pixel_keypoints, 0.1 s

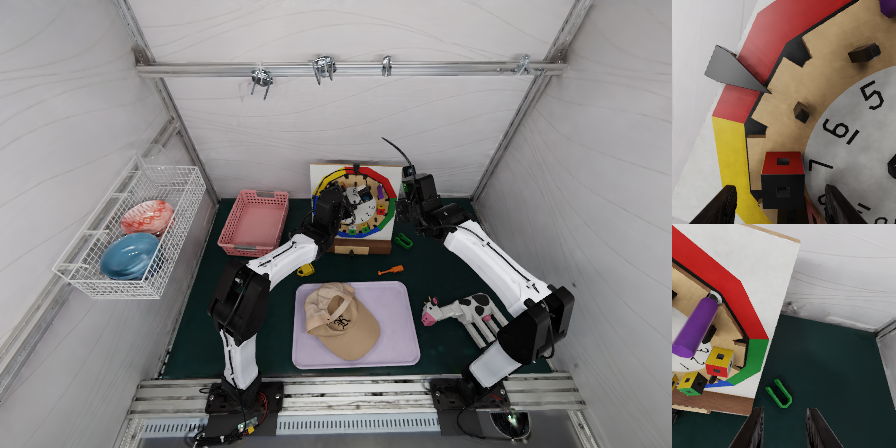R 218 -64 809, 7 -28 96, 97 -20 -13, 30. L 13 -105 868, 19 -64 74, 48 72 50, 53. Camera 881, 0 -64 -77

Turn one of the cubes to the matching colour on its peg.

R582482500563471501583465499 L497484510510463511499433505
